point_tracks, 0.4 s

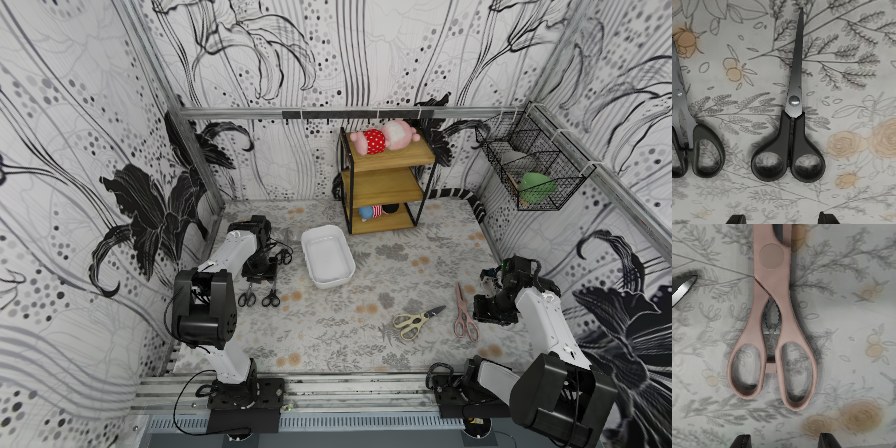R 428 272 799, -1 55 84, 99 11 -7, 33. L -228 182 882, 0 64 77, 100 -2 2, 31. Camera 893, -1 -64 -77
0: (503.2, 304.4, 0.699)
1: (472.6, 315.6, 0.801)
2: (491.3, 318.1, 0.798)
10: (257.5, 260.2, 0.790)
11: (273.5, 280.1, 0.882)
12: (257.6, 280.5, 0.881)

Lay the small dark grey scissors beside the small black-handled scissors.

0: (503.2, 304.4, 0.699)
1: (472.6, 315.6, 0.801)
2: (491.4, 318.1, 0.797)
10: (257.9, 259.0, 0.784)
11: (274.1, 279.8, 0.875)
12: (258.0, 280.1, 0.875)
